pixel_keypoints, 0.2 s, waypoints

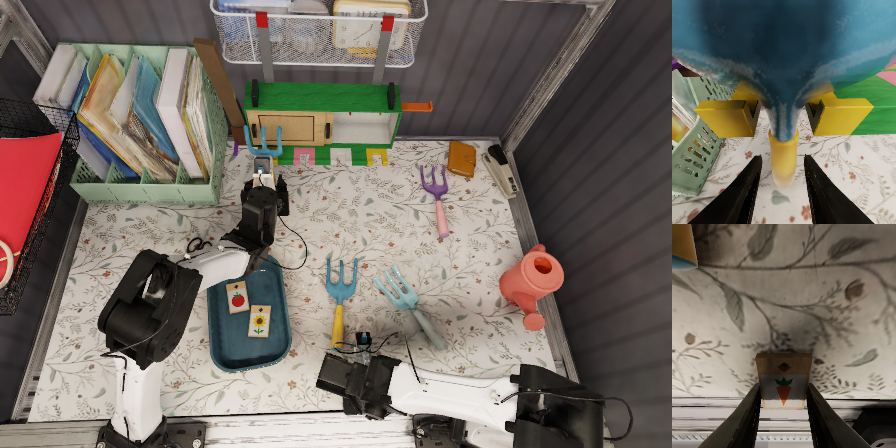R 60 360 825, -5 46 89, 100 -5 8, 43. L -158 -104 939, -2 -71 71, 100 2 5, 46. Camera 908, 5 -46 -89

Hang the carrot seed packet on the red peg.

R536750500524758502534756498 L427502482449449484418447484
